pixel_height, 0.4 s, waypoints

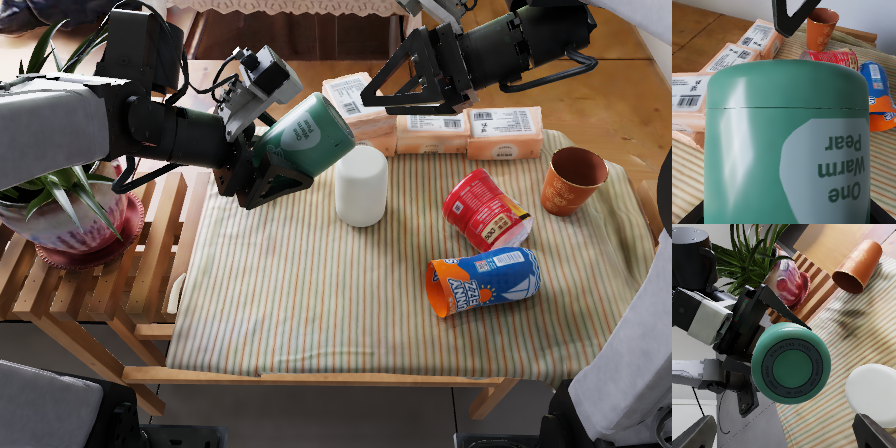R 48 332 406, -89 46 -2, 35 69 64, 92. L -59 404 392, 80 53 28, 34 -3 -94, 78. Camera 562, -1 81 59, 100 2 0

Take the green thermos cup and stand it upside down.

R380100230496499503499 L297148174504505494495
